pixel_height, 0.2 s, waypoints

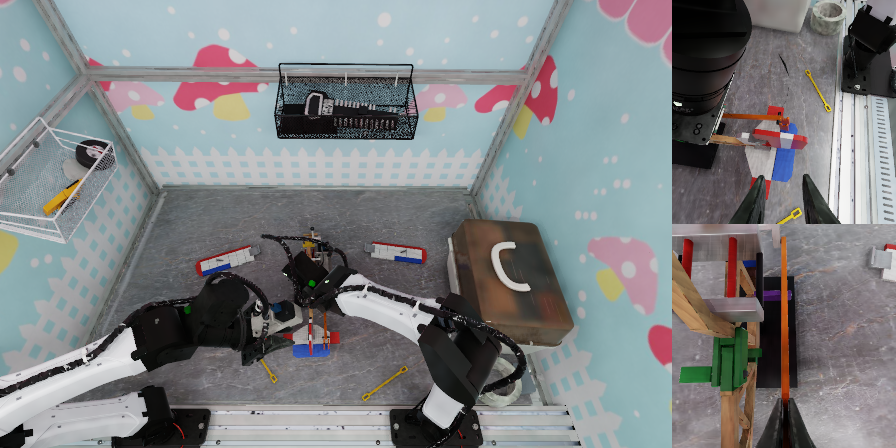R -24 774 414, -3 83 56, 100 0 5, 5. L -92 678 250, 74 65 17, 22 0 -97, 27. Camera 883, 1 78 63, 100 -1 0

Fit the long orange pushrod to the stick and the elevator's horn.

R324288110499499500495 L288336204500500500501
